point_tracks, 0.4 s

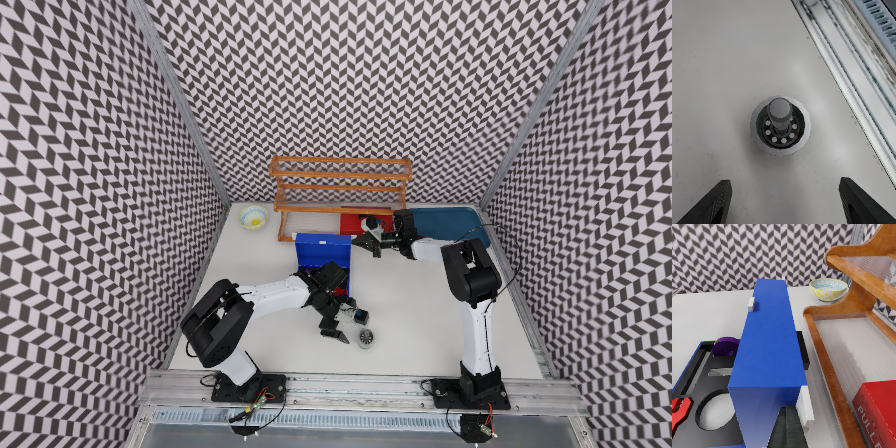R 68 64 972, -96 7 28, 13 -76 64, 0. L 44 313 825, 59 70 42, -41 70 -59, 76. Camera 908, -1 -64 -77
0: (389.7, 240.3, 0.939)
1: (355.0, 244.5, 0.966)
2: (355.5, 239.9, 0.979)
10: (326.6, 305.7, 0.776)
11: (344.3, 343.9, 0.797)
12: (356.4, 314.4, 0.854)

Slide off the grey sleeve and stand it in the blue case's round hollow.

0: (389.7, 240.3, 0.939)
1: (355.0, 244.5, 0.966)
2: (355.5, 240.0, 0.979)
10: (326.9, 305.6, 0.774)
11: (345.0, 343.9, 0.795)
12: (357.4, 314.3, 0.850)
